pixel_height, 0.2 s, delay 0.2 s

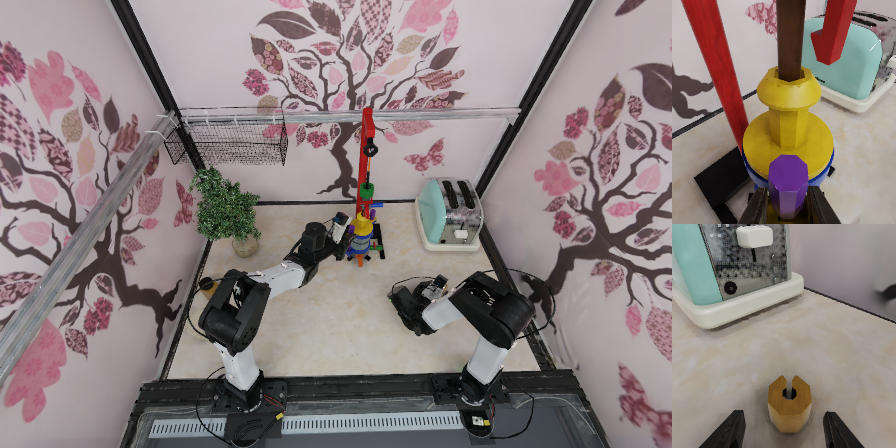R 335 846 425, 66 27 71, 73 1 -68, 50. L 38 712 555, 66 30 69, 71 3 -70, 24. Camera 894, -1 76 65, 100 1 0

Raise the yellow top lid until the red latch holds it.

R437289048500500500501 L350228215503500499476
